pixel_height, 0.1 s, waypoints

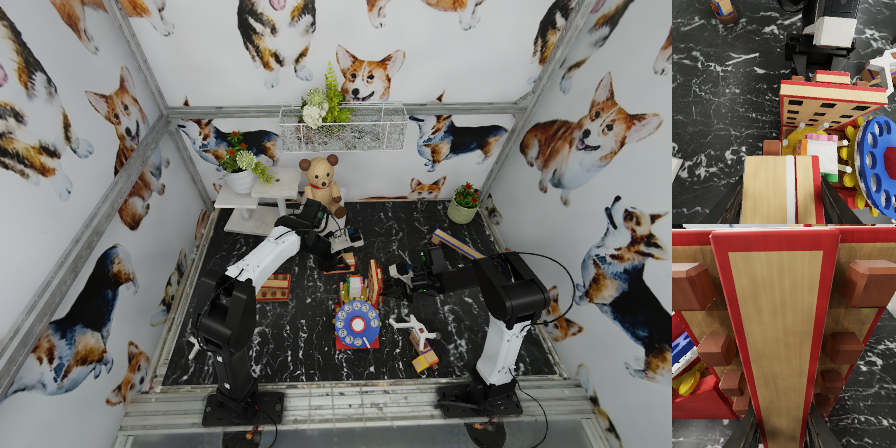R 141 818 439, -96 26 -4, -4 0 100, 31. L 26 710 472, 67 73 8, 12 0 -99, 47. Camera 884, 0 76 65, 100 0 0

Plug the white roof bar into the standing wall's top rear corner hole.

R381289066500500501469 L353263176501505496455
